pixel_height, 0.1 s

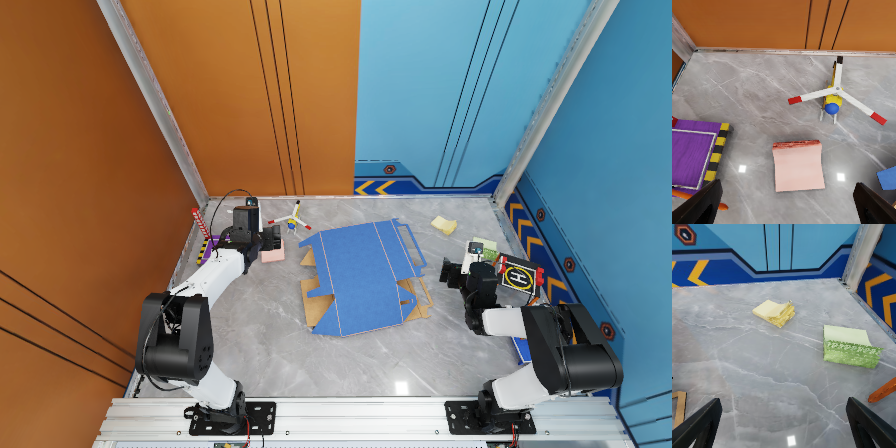R 369 790 522, 15 38 91, 99 -2 -15, 93. L -239 727 588, -6 65 76, 100 3 6, 93. Camera 875, -1 76 65, 100 1 0

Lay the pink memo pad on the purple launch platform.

L264235121478494497500
